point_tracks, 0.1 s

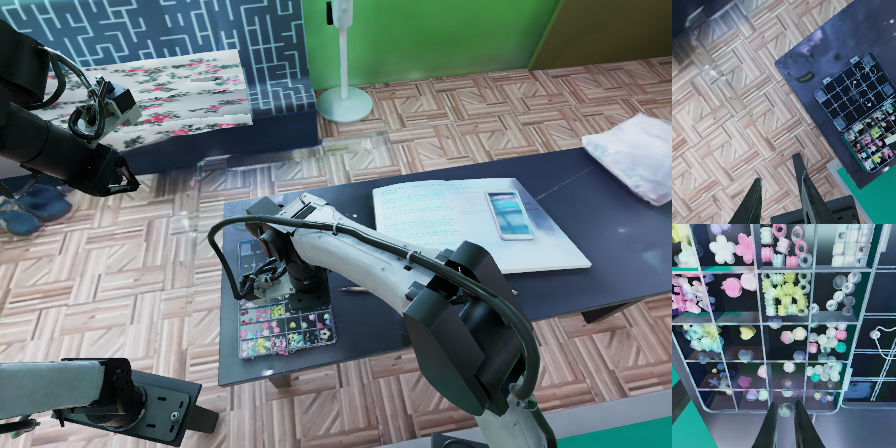R -44 141 659, 3 57 82, -14 -81 57, 11. L -320 -64 531, 18 21 96, 90 36 -25, 26. Camera 674, 0 -55 -84
0: (306.2, 269.5, 0.560)
1: (313.1, 307.1, 0.650)
2: (311.5, 291.9, 0.667)
10: (46.2, 148.0, 0.416)
11: (134.8, 186.5, 0.526)
12: (111.9, 176.4, 0.537)

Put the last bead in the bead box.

0: (295.6, 271.1, 0.552)
1: (302.9, 304.8, 0.647)
2: (301.8, 294.6, 0.658)
10: (46.5, 148.0, 0.416)
11: (135.2, 186.5, 0.526)
12: (111.9, 176.1, 0.537)
